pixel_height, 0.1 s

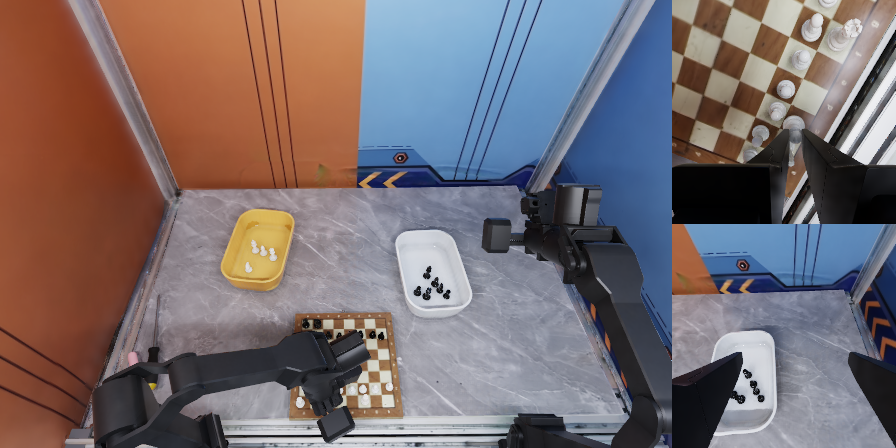R 361 580 480, 0 62 78, 100 1 -1, 86. L -24 829 235, 12 99 5, 43 -1 -90, 8. Camera 878, 0 76 65, 100 0 0

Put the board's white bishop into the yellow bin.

R518229298500500500500 L325394063500500500496
